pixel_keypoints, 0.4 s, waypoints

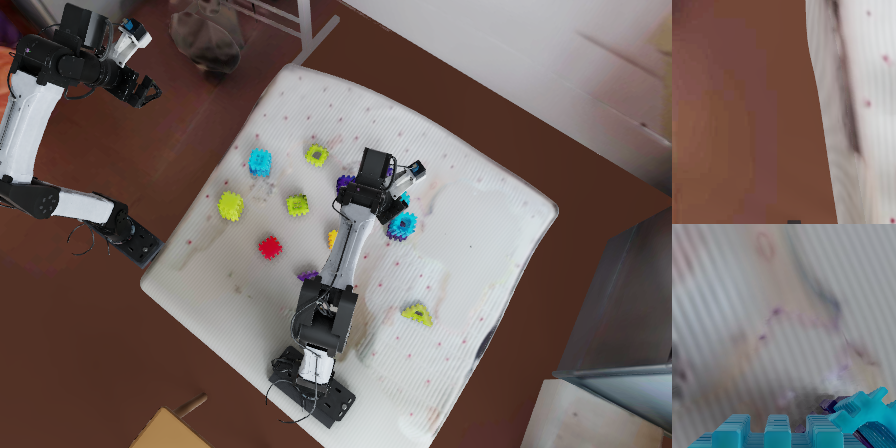R 139 -58 1162, 47 -3 88, 53 81 -26, 48. L -419 -305 1064, 29 -10 95, 80 57 -19, 95. Camera 1234, 0 -31 -95

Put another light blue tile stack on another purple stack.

R511405550530402542539428545 L264272500326310499286267500
